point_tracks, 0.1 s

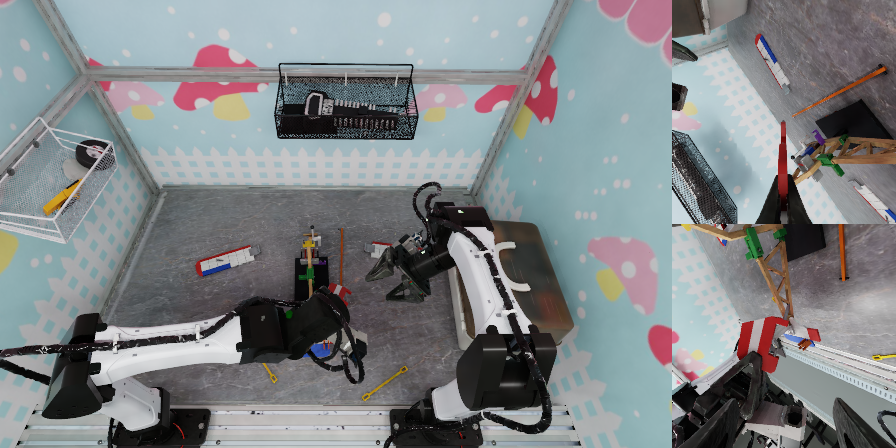R 95 133 713, -74 49 45, 66 66 36, 69. L -1 163 725, 39 -18 90, -56 74 38, 4. Camera 883, 1 -63 -78
0: (429.7, 262.0, 0.658)
1: (367.5, 274.2, 0.697)
2: (392.9, 298.9, 0.729)
10: (310.2, 324.5, 0.616)
11: (332.4, 303.0, 0.730)
12: (338.7, 295.7, 0.720)

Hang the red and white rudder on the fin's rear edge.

0: (432.7, 272.0, 0.657)
1: (369.9, 287.2, 0.684)
2: (392.8, 296.9, 0.745)
10: (290.3, 322.1, 0.611)
11: (314.5, 308.8, 0.725)
12: (317.0, 300.3, 0.723)
